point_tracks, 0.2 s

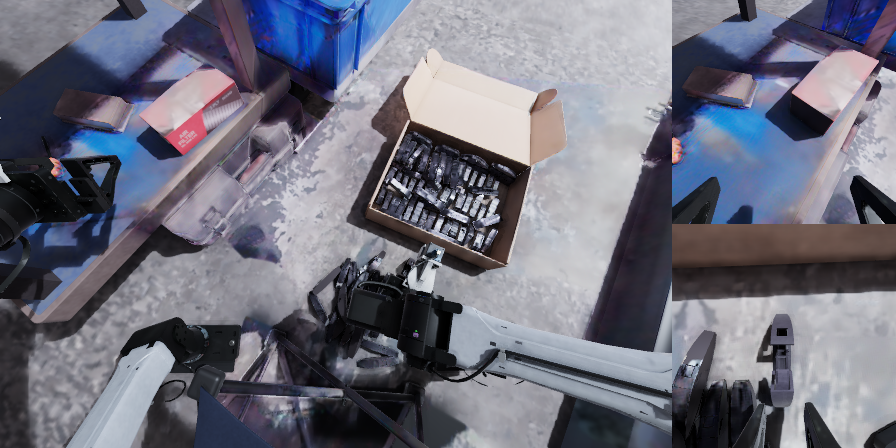R 153 136 541, 20 -8 98, 89 43 -15, 29. L -358 -82 342, -1 -63 77, 100 -2 0, 95. Camera 610, 0 -29 -96
0: (411.0, 309.4, 0.424)
1: (395.5, 281.1, 0.545)
2: (416.4, 291.7, 0.537)
10: (-18.0, 217.8, 0.249)
11: (118.3, 163.3, 0.342)
12: (35.8, 165.5, 0.342)

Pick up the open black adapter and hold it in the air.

0: (409.0, 308.6, 0.429)
1: (393.1, 280.9, 0.549)
2: (413.0, 291.1, 0.543)
